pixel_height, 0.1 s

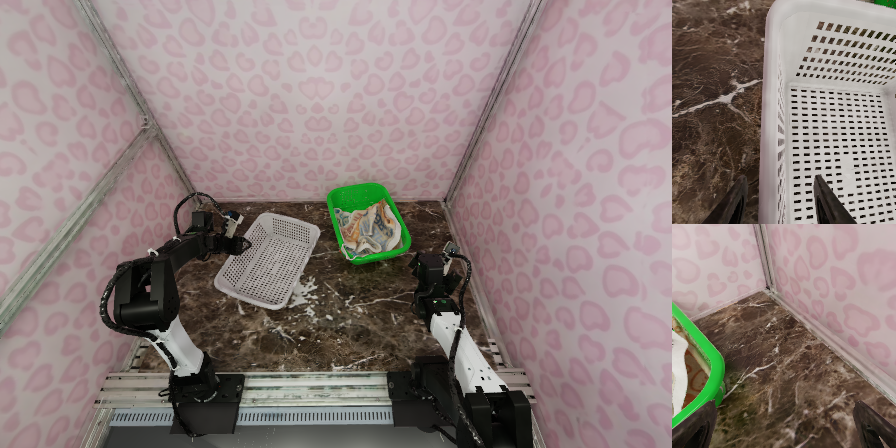R 314 725 431, 46 42 78, 83 12 -55, 97. L -343 809 561, 39 76 52, 91 -23 -35, 49. Camera 904, 0 78 63, 100 0 0

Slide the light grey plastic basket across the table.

R437263179 L244245089500498502499
